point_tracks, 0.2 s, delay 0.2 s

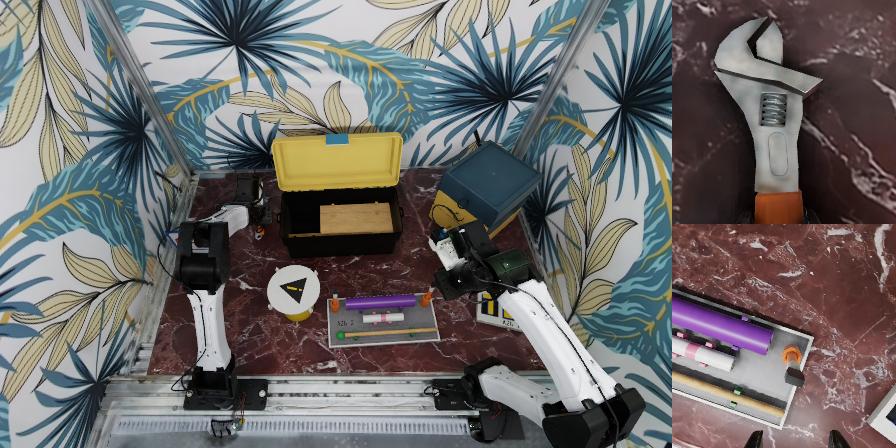R 253 134 835, -13 23 96, 92 -34 20, 31. L -247 -34 1188, 2 -1 100, 100 -1 -2, 22. Camera 974, -2 -56 -83
0: (469.7, 276.5, 0.720)
1: (435.1, 285.3, 0.830)
2: (453.9, 277.3, 0.840)
10: (252.5, 213.3, 1.068)
11: (268.1, 213.8, 1.187)
12: (255.4, 214.0, 1.188)

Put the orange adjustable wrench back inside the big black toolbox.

0: (469.7, 276.6, 0.720)
1: (435.0, 285.4, 0.830)
2: (454.0, 277.3, 0.840)
10: (238.9, 205.7, 0.984)
11: (256.0, 211.0, 1.103)
12: (249.7, 211.0, 1.104)
